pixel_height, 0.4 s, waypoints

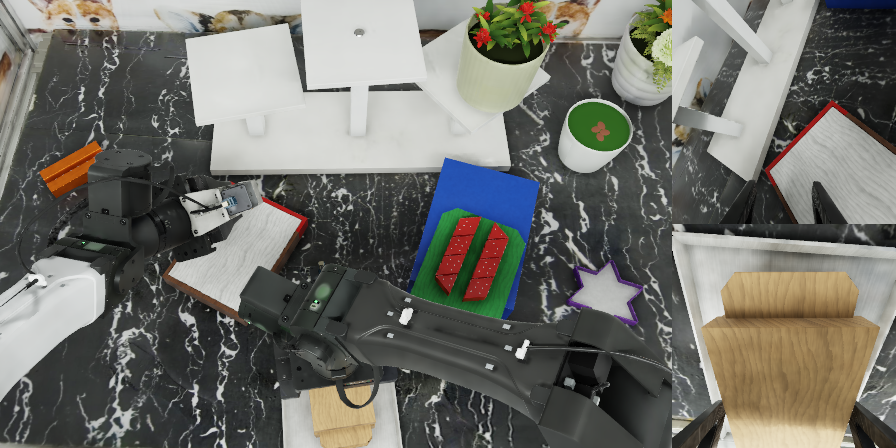R -6 785 177, 0 100 0, 99 0 15, 90. L -150 728 392, 54 59 60, 33 51 -80, 39. Camera 836, -1 90 44, 100 1 0

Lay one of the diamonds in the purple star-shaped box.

R346361088503505499501 L228202109500500500501
